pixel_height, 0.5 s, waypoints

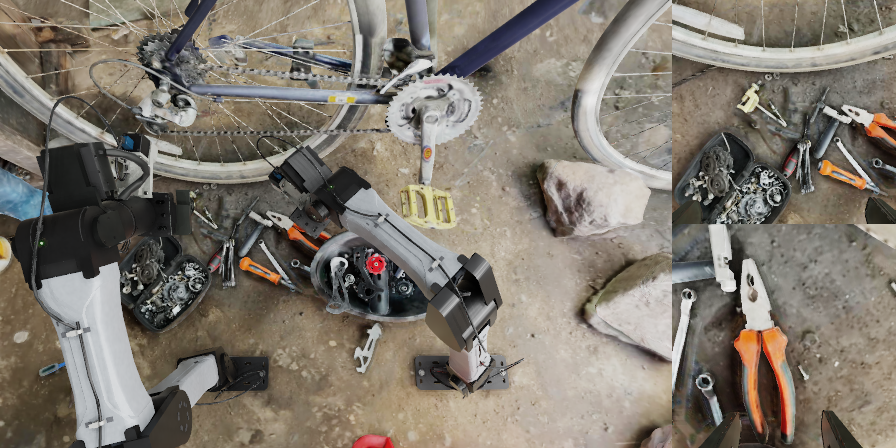R -49 786 276, -24 95 18, 58 -1 81, 48. L -285 604 228, 1 87 49, 100 0 -2, 92. Camera 910, 1 95 31, 100 -1 0

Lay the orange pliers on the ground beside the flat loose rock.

R293219081501490502499 L162205306
